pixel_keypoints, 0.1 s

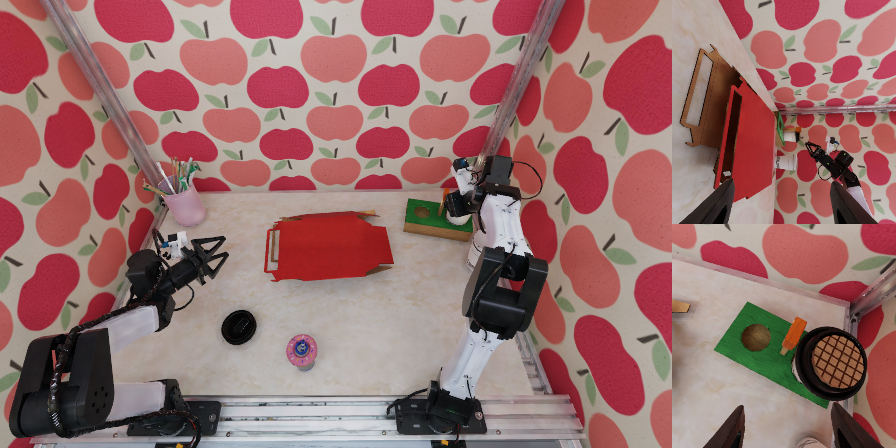R 347 -64 916, -6 -4 100, 96 -26 5, 59. L -296 63 834, 66 -50 56, 15 -64 -75, 64. Camera 861, -2 -65 -76

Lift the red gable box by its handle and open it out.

R637469466603472469625455468 L345577500385522504389549497
